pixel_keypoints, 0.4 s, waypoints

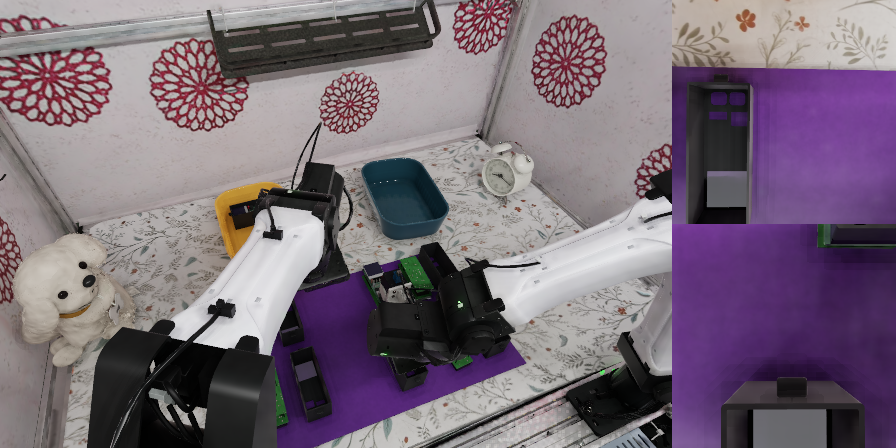R 107 207 660, -20 35 91, 93 -21 29, 40. L -48 92 637, -9 40 91, 94 -26 21, 68. Camera 651, 0 -72 -69

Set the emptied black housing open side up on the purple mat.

R591673514561682525571676505 L473553506495581504441604497
